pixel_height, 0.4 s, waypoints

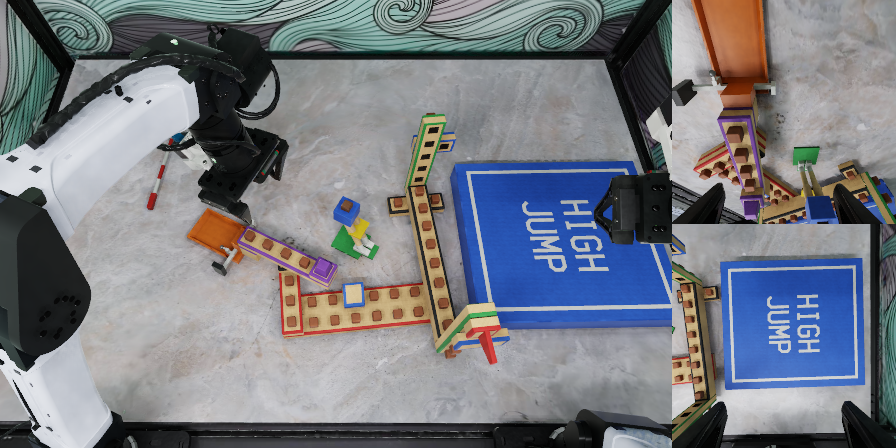R 337 462 247, 0 91 42, 100 0 -1, 82. L -112 585 345, 19 98 -4, 47 -6 88, 78. Camera 717, 0 89 45, 100 0 0

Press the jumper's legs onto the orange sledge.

R639214256500500500501 L305191139486500480497
